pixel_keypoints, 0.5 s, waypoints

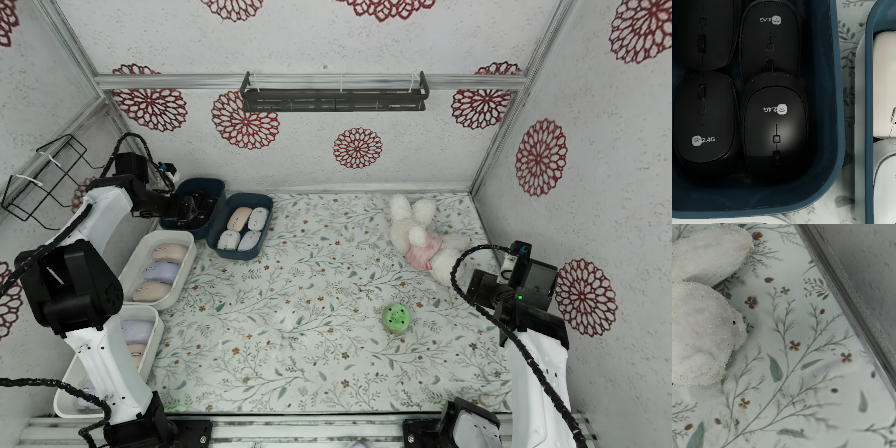R 364 143 687, 28 -4 96, 92 30 -26, 84. L -451 -38 869, 8 13 99, 99 6 -9, 85. Camera 796, 0 -64 -77

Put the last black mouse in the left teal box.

R673616499634582500685607497 L309466472357480478319476475
